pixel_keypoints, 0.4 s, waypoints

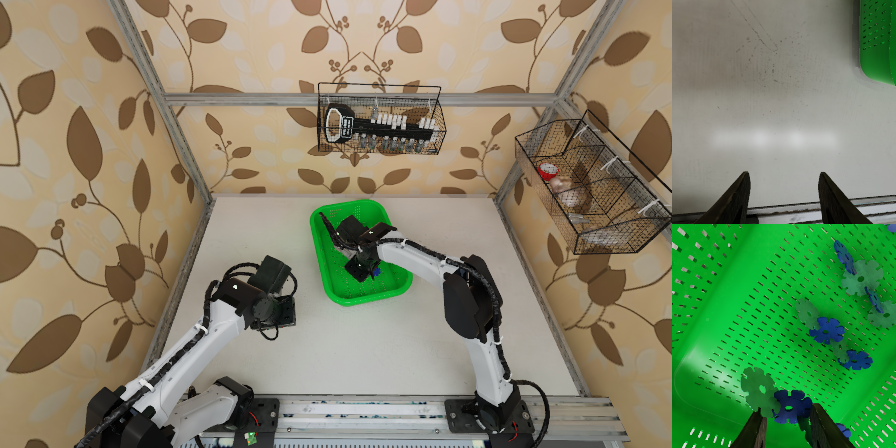R 76 142 935, -4 41 91, 68 -66 33, 31. L -134 239 778, 17 42 89, 98 -18 -10, 50. Camera 882, 0 -64 -77

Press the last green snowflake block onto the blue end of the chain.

R529560525521585523530570519 L430627500
